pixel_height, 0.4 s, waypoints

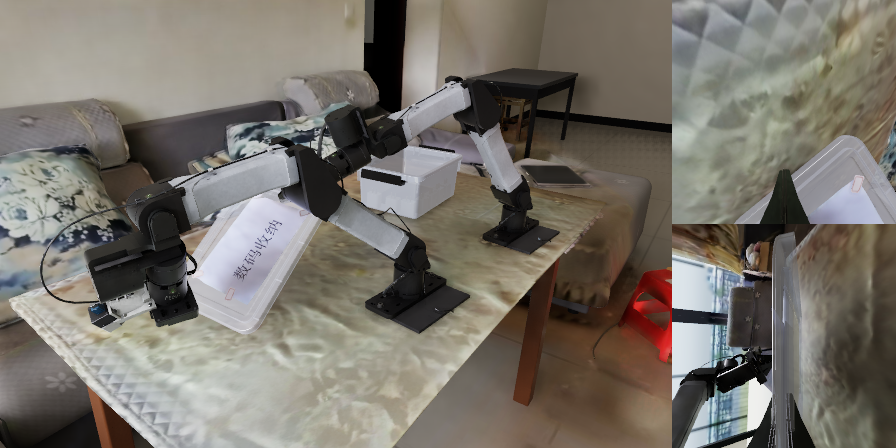R -104 348 962, -84 40 -35, 26 89 38, 8. L -278 477 723, -20 87 44, -46 -49 74, 0. Camera 553, 0 39 92, 100 0 0

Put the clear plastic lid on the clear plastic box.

R283192211496501501492 L166312091498499506500
